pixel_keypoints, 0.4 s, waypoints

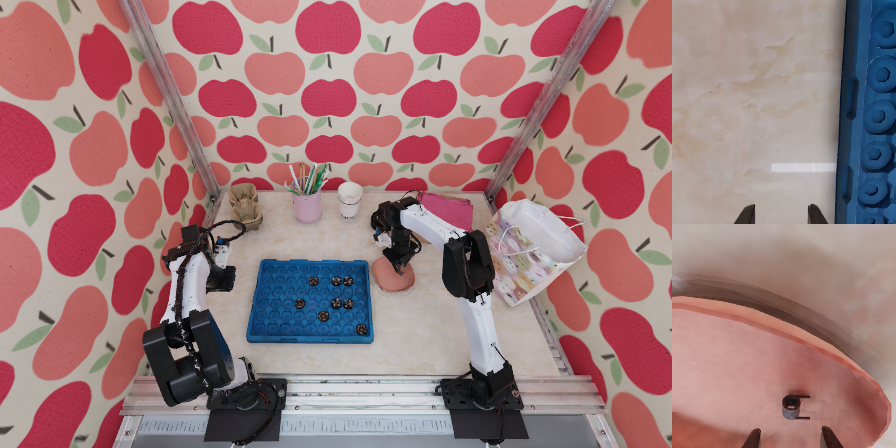R 215 143 960, 14 76 64, 80 -47 38, 28. L -319 178 834, 0 43 90, 100 2 -1, 26. Camera 875, 0 -63 -78

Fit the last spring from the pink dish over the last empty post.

R565525499562569499569560495 L375575500400592500381591500
